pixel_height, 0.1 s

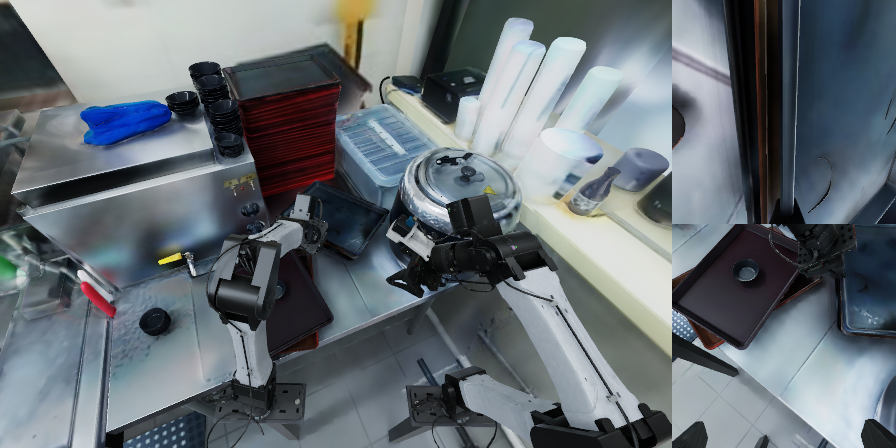R 147 536 339, -61 72 32, 47 1 88, 86. L -30 743 573, 32 80 51, 41 -60 68, 2. Camera 829, 1 76 65, 100 -2 0

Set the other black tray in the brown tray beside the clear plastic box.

R399265293500500500501 L323231092510501499498
